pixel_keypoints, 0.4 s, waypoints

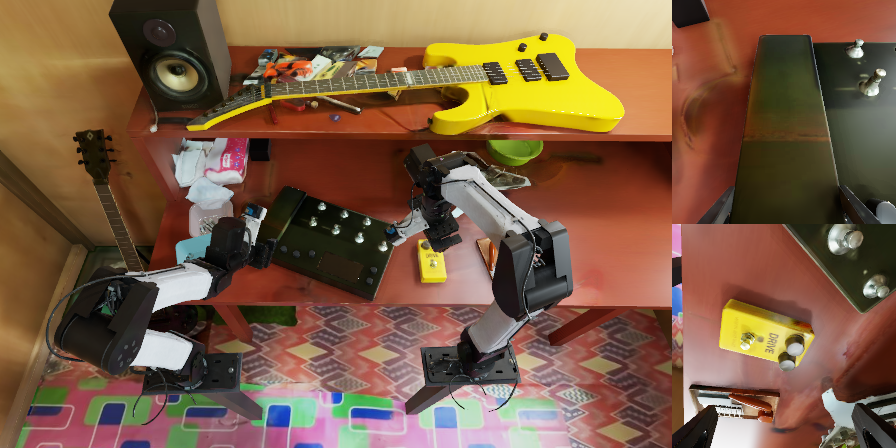R 225 19 950, 14 46 88, -34 -81 48, 94. L -186 37 1021, 30 -29 91, 92 34 -20, 68. Camera 958, 0 -51 -86

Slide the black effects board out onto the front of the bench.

R599474500608545498584481502 L403548499438529500422518494
